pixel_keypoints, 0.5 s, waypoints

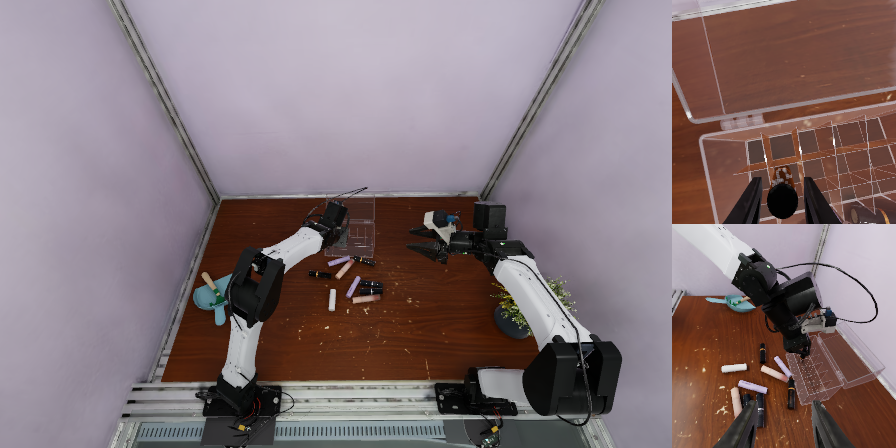R 200 38 742, -90 -5 42, 27 -84 47, 40. L -1 38 1002, 15 2 99, 97 17 -16, 32. Camera 872, -2 -63 -77

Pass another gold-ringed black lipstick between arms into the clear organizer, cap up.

R625527499574539497577505502 L495509447507514453496508453
